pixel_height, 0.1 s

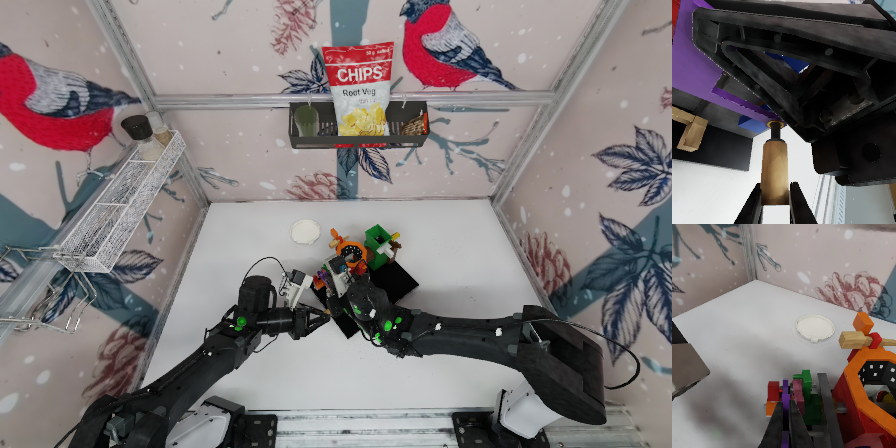R -23 634 359, -56 32 76, 81 1 59, 5. L -37 674 274, 90 38 22, 43 -70 -57, 17. Camera 798, -1 76 65, 100 1 0

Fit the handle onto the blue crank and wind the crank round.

R331278165500499498495 L323318125501502499483
